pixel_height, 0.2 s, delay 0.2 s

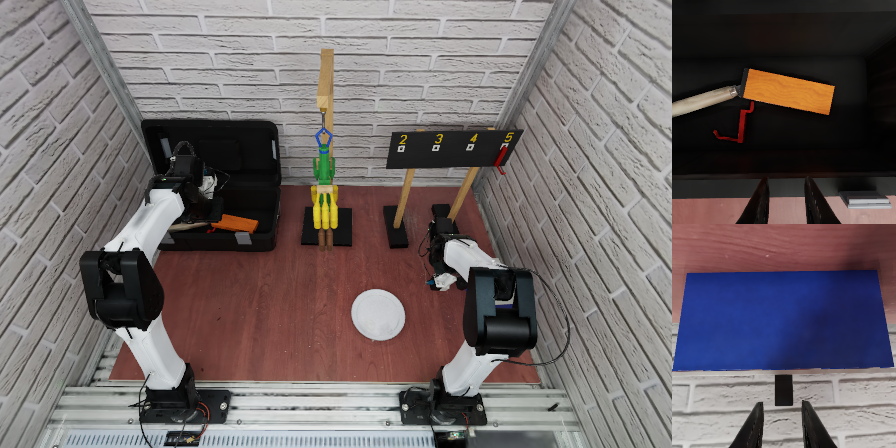R 415 796 447, 79 61 6, -7 -1 100, 29. L -344 735 605, 1 90 45, 100 0 -1, 26. Camera 904, 1 79 62, 100 -1 0

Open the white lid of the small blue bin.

R479278098498500502494 L214216169500500500501
